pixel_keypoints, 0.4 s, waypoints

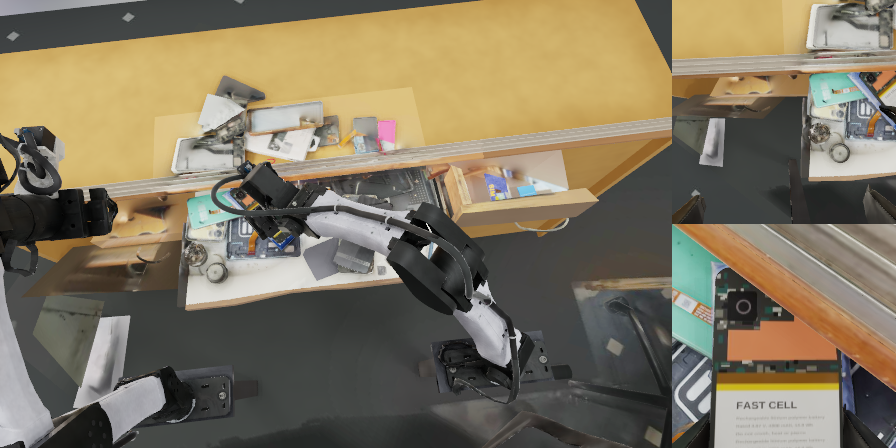R -147 -29 908, -40 -4 92, 71 -64 28, 72. L -383 -18 622, -4 -10 99, 100 -8 3, 90. Camera 873, -2 -35 -94

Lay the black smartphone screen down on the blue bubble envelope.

R450486513426498519444475506 L189493500285477500207486500
